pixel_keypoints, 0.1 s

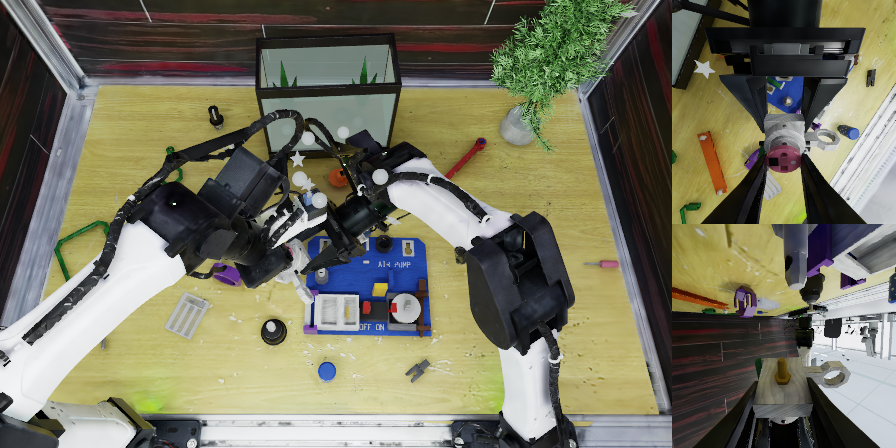R -56 50 759, -81 58 14, 50 79 -36, 48. L -87 47 712, 31 23 92, 50 79 -36, 33. Camera 857, 1 -42 -91

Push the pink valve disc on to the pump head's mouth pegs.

R526482499457525497473567503 L406527511453569510439532507
